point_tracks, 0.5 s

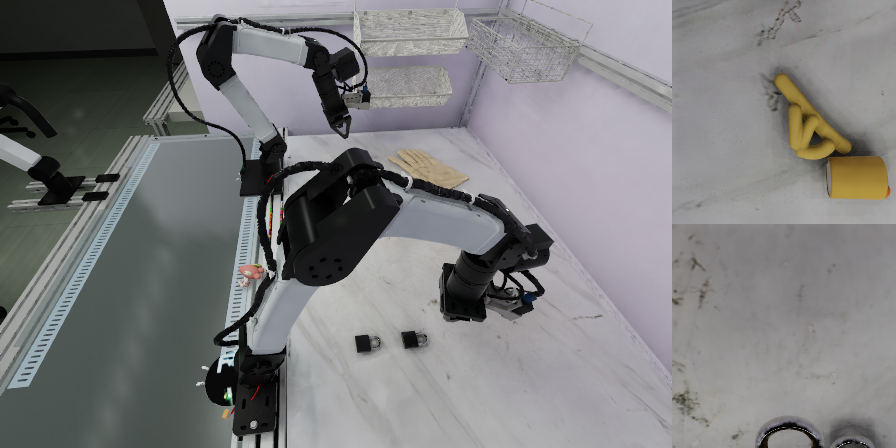R 224 173 584, 2 68 73, -20 72 -66, 24. L 21 -302 958, 32 58 75, 24 71 -66, 64. Camera 615, 0 -68 -73
0: (469.1, 278.6, 0.497)
1: (449.7, 302.1, 0.599)
2: (450.9, 322.8, 0.570)
10: (330.0, 96.1, 0.868)
11: (345.9, 136.8, 0.930)
12: (339.1, 123.5, 0.986)

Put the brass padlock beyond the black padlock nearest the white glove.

0: (477.6, 302.1, 0.528)
1: (453.2, 323.4, 0.626)
2: (459.4, 339.4, 0.603)
10: (330.0, 96.1, 0.868)
11: (345.9, 136.8, 0.930)
12: (339.2, 123.5, 0.986)
